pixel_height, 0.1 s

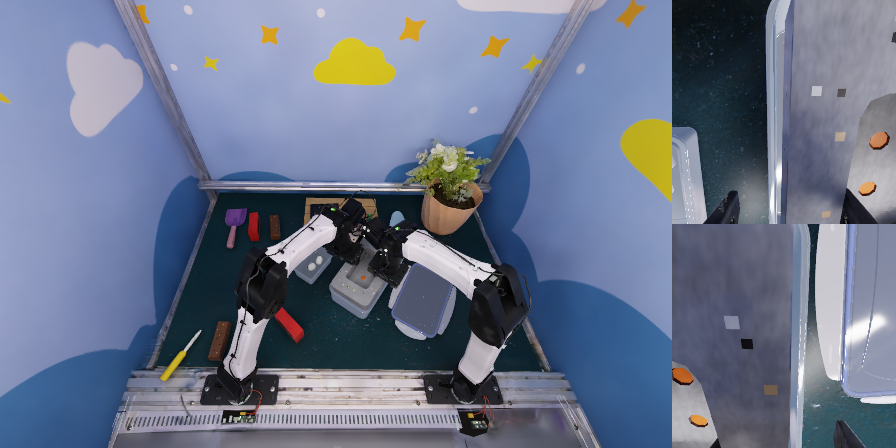R 169 767 404, 3 100 7, 82 1 -57, 51. L 60 768 477, 24 96 10, 81 -15 -56, 54. Camera 880, 2 78 63, 100 -2 0

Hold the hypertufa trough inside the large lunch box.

R398283145490502488499 L343246155511492506499
